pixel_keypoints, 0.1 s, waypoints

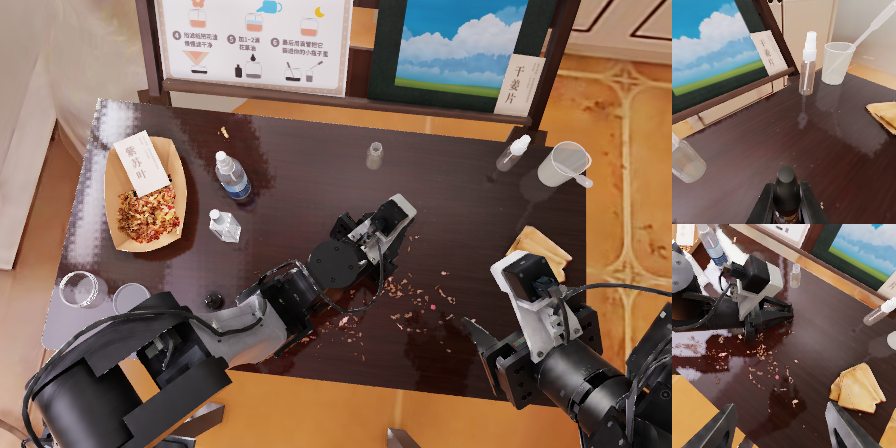R 172 92 546, -35 -39 85, 86 -49 13, 66. L 94 -7 734, 71 -54 45, 67 72 -18, 18. Camera 760, 0 -25 -97

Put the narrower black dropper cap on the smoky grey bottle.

R746739502625662501694597502 L506567517573505509558482508
